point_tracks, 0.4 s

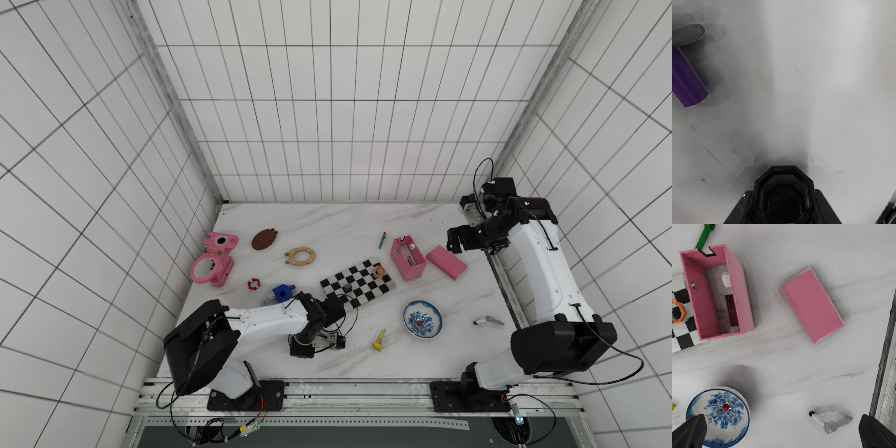R 365 59 764, -4 35 94, 99 -10 8, 93. L -101 363 811, -17 63 76, -7 76 -64, 34. Camera 882, 0 -64 -76
0: (489.9, 231.3, 0.652)
1: (446.4, 247.2, 0.760)
2: (484.8, 242.8, 0.769)
10: (305.7, 332.4, 0.720)
11: (300.9, 355.0, 0.794)
12: (303.5, 336.1, 0.829)

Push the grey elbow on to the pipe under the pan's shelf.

0: (483.1, 237.2, 0.642)
1: (444.5, 248.0, 0.753)
2: (469.5, 246.2, 0.761)
10: (305.1, 327.9, 0.706)
11: (301.5, 346.5, 0.789)
12: (302.3, 339.4, 0.802)
